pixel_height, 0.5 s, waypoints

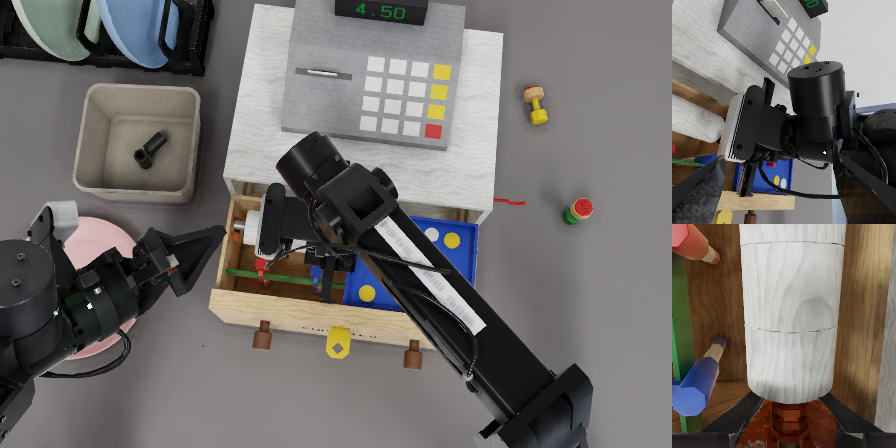R 6 807 211, -11 99 11, 14 -10 99, 20. L -119 601 150, 66 47 58, 56 -83 4, 62. Camera 907, 2 96 28, 100 -2 0

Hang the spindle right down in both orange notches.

R328241092499499492480 L200245307500500500501
